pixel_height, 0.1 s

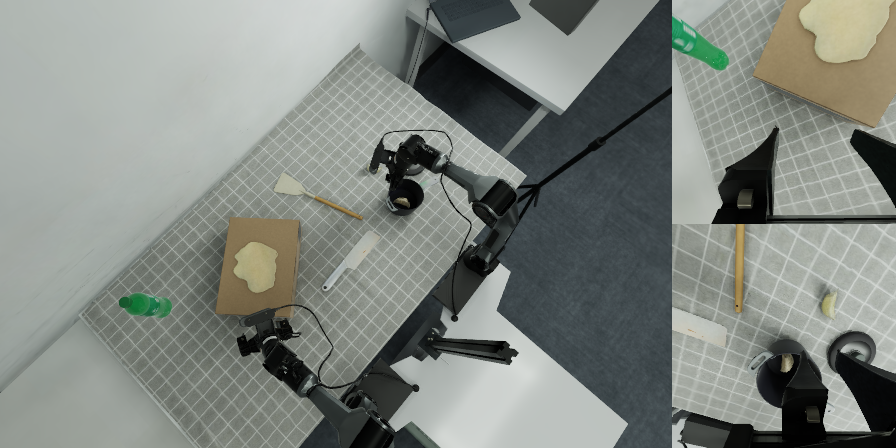R 186 1152 496, -8 99 7, 28 -4 96, 39. L -211 1119 5, -37 89 28, 90 26 36, 91. Camera 1273, 0 96 28, 100 0 0

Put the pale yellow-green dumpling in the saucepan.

R385168114501498500505 L261331154500500500502
